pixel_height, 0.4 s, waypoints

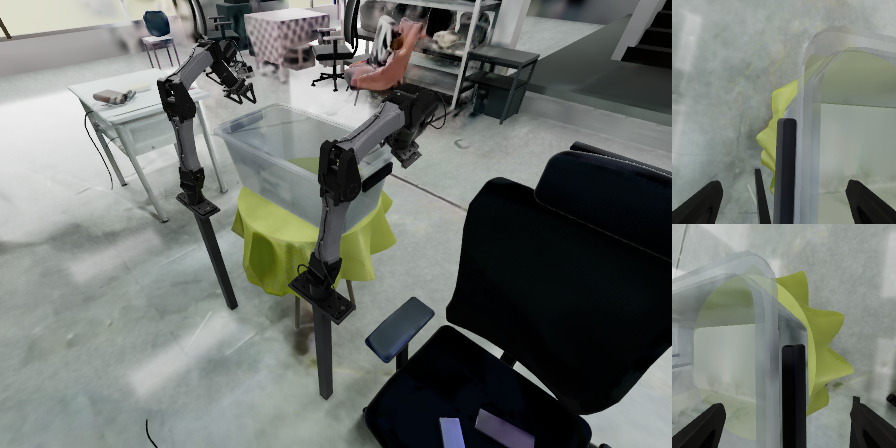R 185 514 937, -3 80 59, 68 46 -58, 91. L -378 514 1401, 46 86 23, 77 -25 -59, 91. Camera 820, 0 65 76, 100 0 0

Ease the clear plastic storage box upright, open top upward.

R394152314500500499501 L246099315502502500501
